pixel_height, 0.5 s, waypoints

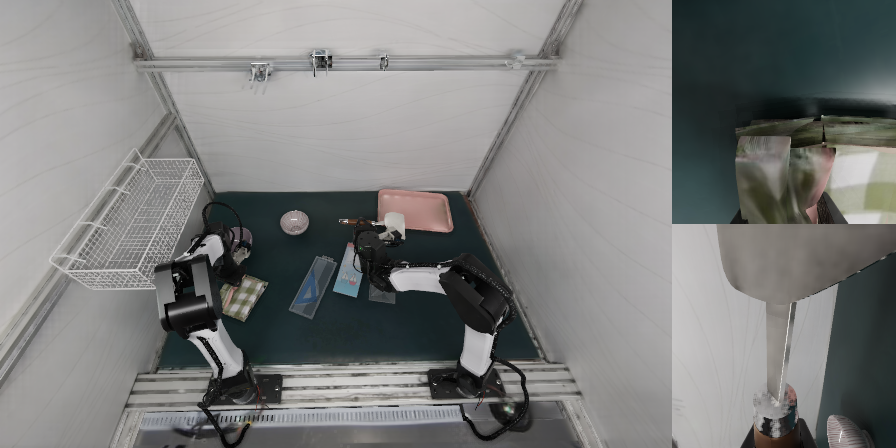R 87 695 582, -8 14 99, 0 99 -14, 18. L -343 840 439, -7 100 2, 94 7 -34, 35. Camera 877, 0 77 64, 100 0 0

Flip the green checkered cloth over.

R361223181500500500491 L233282039500500500493
